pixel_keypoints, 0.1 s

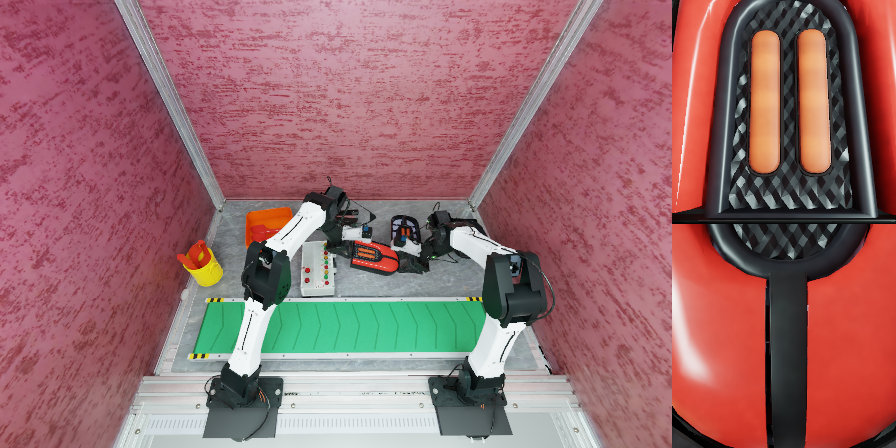R 221 136 929, -64 44 62, 13 -74 66, 50. L 42 89 914, 45 61 65, -13 76 -63, 40. Camera 892, 1 -64 -77

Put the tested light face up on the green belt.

R594532481561566477561536482 L500507490517552483519526490
